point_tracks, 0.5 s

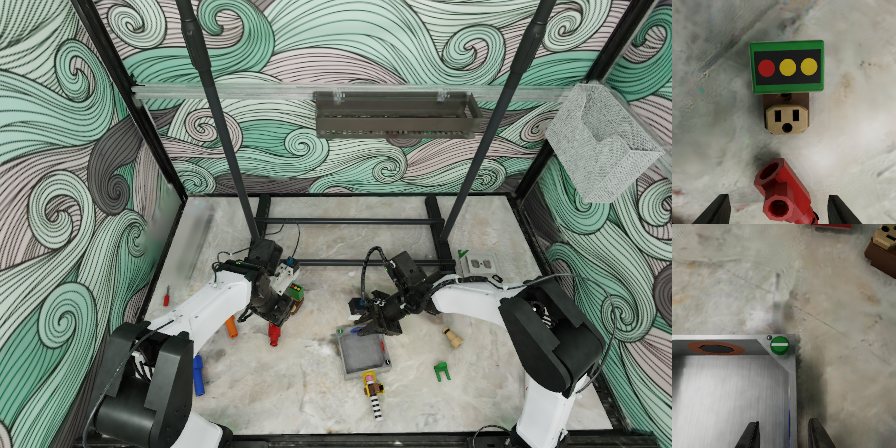R 62 253 821, -70 55 45, -19 -76 62, 25. L -147 212 819, 12 47 87, 87 38 -32, 55. Camera 844, 1 -63 -78
0: (399.6, 305.6, 0.767)
1: (363.3, 335.7, 0.807)
2: (358.9, 318.2, 0.835)
10: (261.1, 296.6, 0.714)
11: (288.9, 317.5, 0.807)
12: (264.1, 303.4, 0.831)

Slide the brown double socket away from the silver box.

0: (410.2, 300.1, 0.755)
1: (373.1, 330.6, 0.797)
2: (368.5, 313.1, 0.825)
10: (272.1, 290.8, 0.735)
11: (298.4, 309.2, 0.832)
12: (273.3, 296.2, 0.853)
